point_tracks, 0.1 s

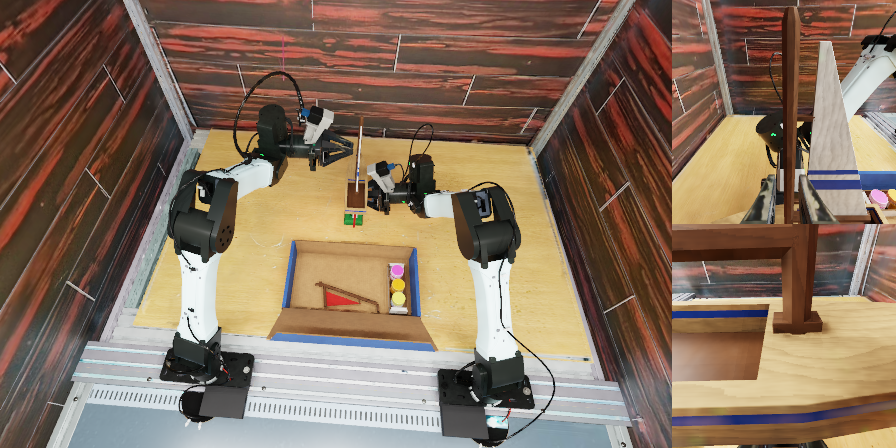R 56 -80 996, -99 2 15, 7 -83 56, 20. L 29 -179 863, 100 5 -3, -5 84 -53, 16. Camera 883, 1 -55 -84
0: (401.1, 193.3, 0.978)
1: (356.3, 200.5, 0.985)
2: (356.9, 189.1, 1.007)
10: (298.0, 146.4, 0.866)
11: (348.1, 154.1, 0.853)
12: (348.6, 142.9, 0.873)

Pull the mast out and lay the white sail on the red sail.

0: (401.1, 193.3, 0.978)
1: (356.4, 198.6, 0.989)
2: (356.8, 191.1, 1.003)
10: (300.8, 146.6, 0.867)
11: (350.9, 154.5, 0.854)
12: (351.4, 143.2, 0.874)
